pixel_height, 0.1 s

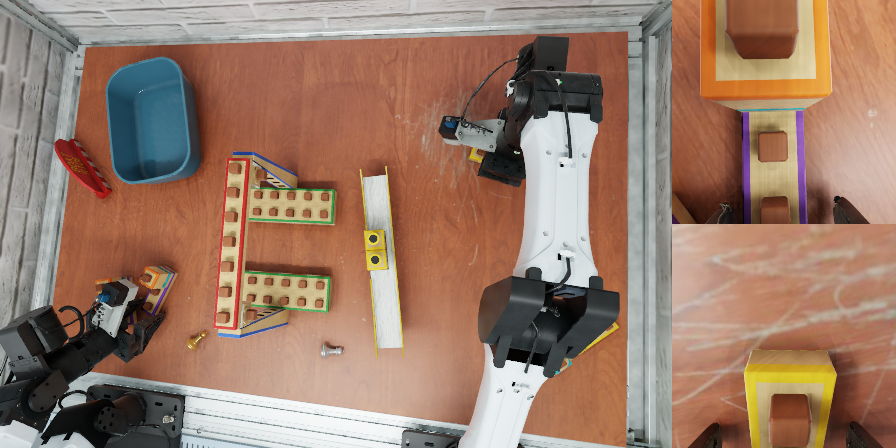R 178 683 178, 0 100 -1, 34 1 94, 68. L -488 677 -99, 25 87 43, 89 -2 -46, 52. Camera 696, -16 98 10, 99 17 0

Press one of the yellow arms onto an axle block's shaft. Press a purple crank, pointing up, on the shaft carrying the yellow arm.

R500157016502500500501 L147309020501499502499
